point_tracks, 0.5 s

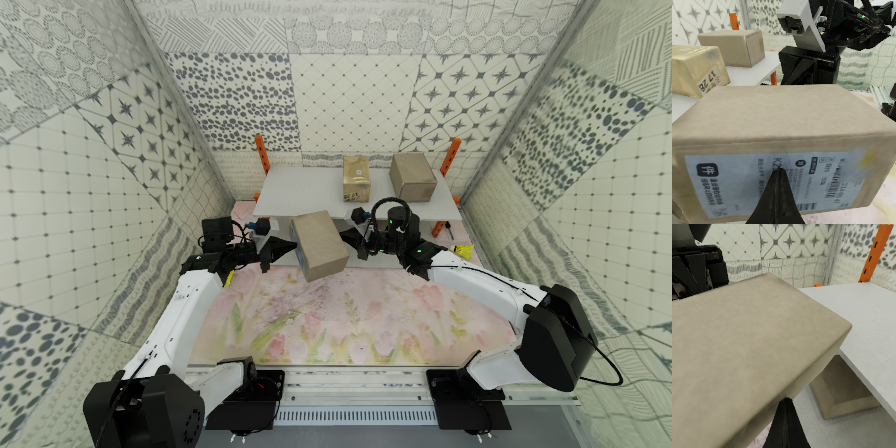R 13 36 632, -91 -9 39, 32 -76 56, 0. L -118 59 590, 93 -12 35, 32 75 -58, 0. Camera 783, 0 -63 -77
0: (381.3, 241.3, 0.585)
1: (339.3, 238.9, 0.626)
2: (341.5, 233.5, 0.638)
10: (245.6, 253.2, 0.547)
11: (293.6, 248.7, 0.584)
12: (292.1, 242.8, 0.596)

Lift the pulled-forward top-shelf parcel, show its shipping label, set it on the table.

0: (393.4, 256.7, 0.594)
1: (350.7, 262.0, 0.620)
2: (350.8, 255.6, 0.630)
10: (267.3, 272.5, 0.560)
11: (313.2, 272.2, 0.593)
12: (312.1, 265.5, 0.605)
